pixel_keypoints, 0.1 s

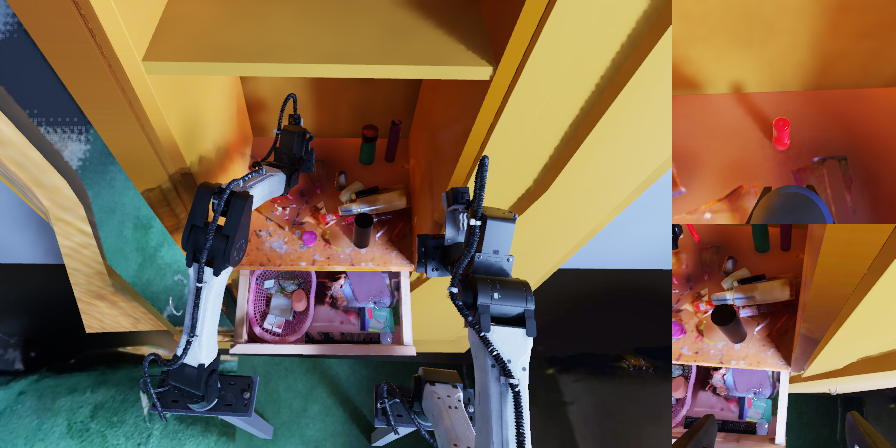R 193 32 718, -7 -26 96, 100 -5 6, 75. L -105 -199 1083, 4 -40 91, 100 4 -2, 18. Camera 895, 2 -54 -84

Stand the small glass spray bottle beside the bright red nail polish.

R629561500578528500630523500 L469403528478390527470389527
